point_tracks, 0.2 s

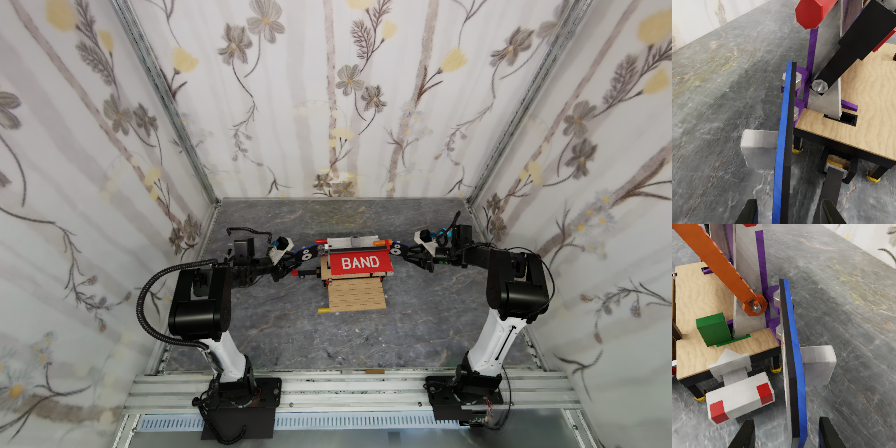R 252 105 962, -88 1 47, 31 -73 61, 35. L -138 124 939, 82 -8 57, 46 68 -56, 35. Camera 893, 1 -64 -77
0: (444.2, 255.3, 0.906)
1: (406.5, 260.3, 0.945)
2: (409.0, 247.8, 0.979)
10: (261.7, 265.9, 0.870)
11: (298.8, 266.3, 0.923)
12: (292.7, 254.1, 0.955)

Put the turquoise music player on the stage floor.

0: (453.3, 255.5, 0.891)
1: (414.5, 260.2, 0.932)
2: (417.0, 247.4, 0.966)
10: (253.9, 267.1, 0.856)
11: (292.1, 267.4, 0.908)
12: (286.1, 254.8, 0.940)
